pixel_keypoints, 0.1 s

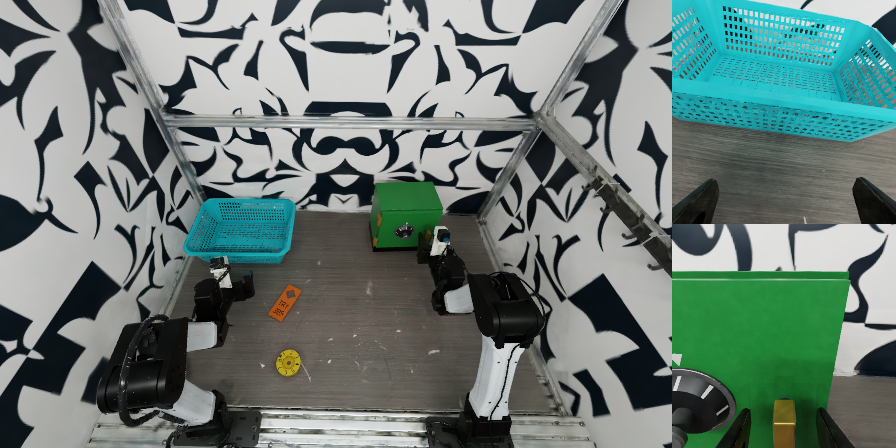R 305 39 932, -7 -76 64, 100 -4 5, 46. L -315 162 885, 0 -44 90, 99 -12 -6, 94. Camera 873, 1 -65 -76

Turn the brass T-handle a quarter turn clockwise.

R601565503582520506598519505 L387616500
